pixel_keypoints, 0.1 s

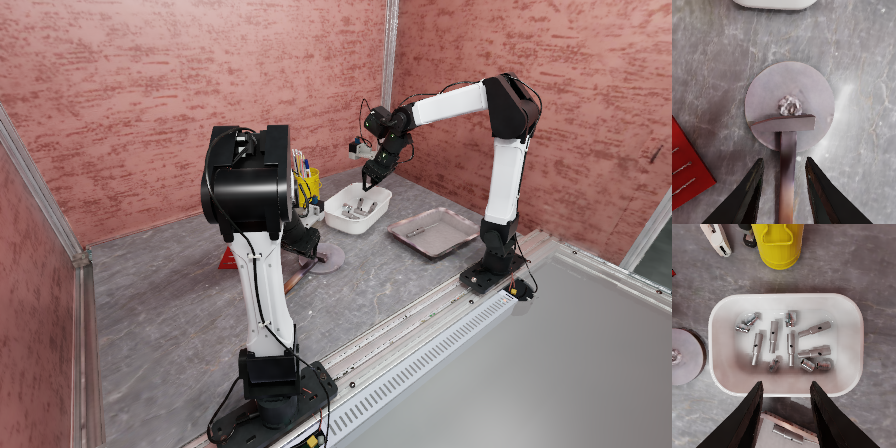R 106 -123 969, -34 64 69, 56 -45 69, 51. L -78 74 798, 21 57 79, 86 27 -43, 45. Camera 561, 0 -84 -55

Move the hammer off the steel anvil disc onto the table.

R551396500529447503538436497 L454514509479557508462545507
